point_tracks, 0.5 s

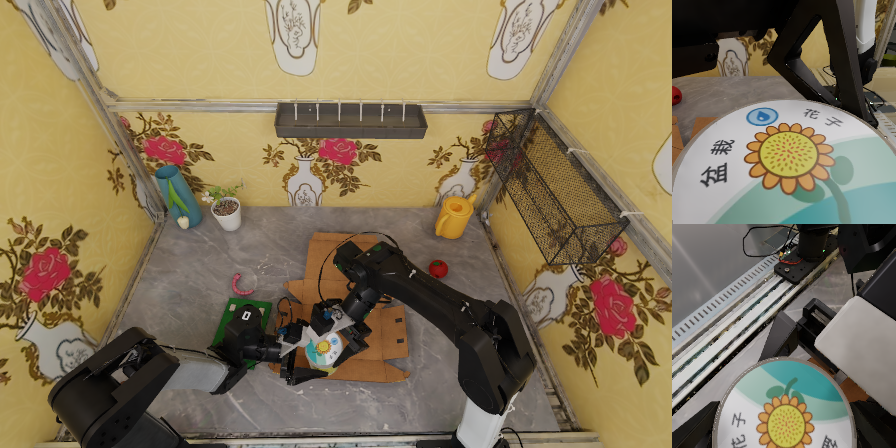R -24 257 671, -59 80 14, -66 -57 48, 80. L -27 290 706, 99 15 7, -7 75 -66, 73. Camera 845, 1 -66 -75
0: (358.7, 302.7, 0.654)
1: (340.6, 364.7, 0.647)
2: (310.0, 328.9, 0.695)
10: (269.4, 348.0, 0.697)
11: (321.7, 377.0, 0.676)
12: (325.5, 334.1, 0.737)

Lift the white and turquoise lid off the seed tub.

0: (359.0, 302.4, 0.651)
1: (334.5, 357.3, 0.653)
2: (316.2, 336.1, 0.682)
10: (269.6, 348.8, 0.700)
11: (322.6, 367.4, 0.692)
12: (324.7, 343.4, 0.725)
